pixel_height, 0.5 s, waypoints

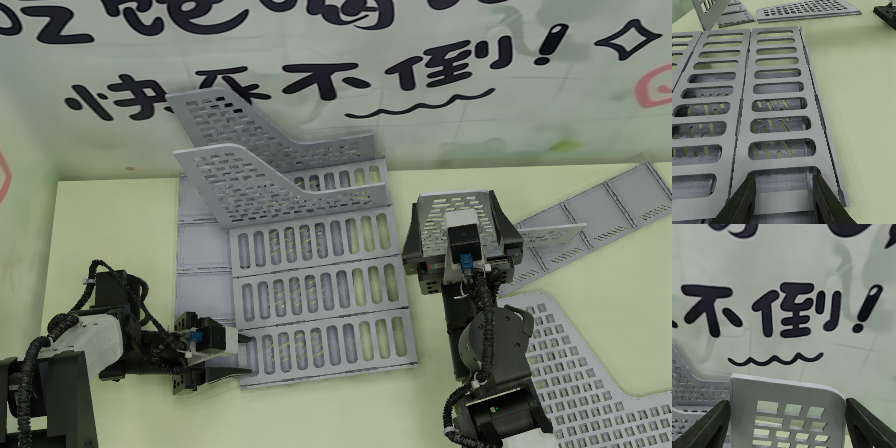R 134 780 325, -10 -2 99, 98 -18 9, 83. L -130 1024 205, 90 43 6, 6 1 -100, 40. Camera 1050, 0 93 36, 100 0 0

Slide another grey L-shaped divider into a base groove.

R463212253495503498488 L240361011497501508500
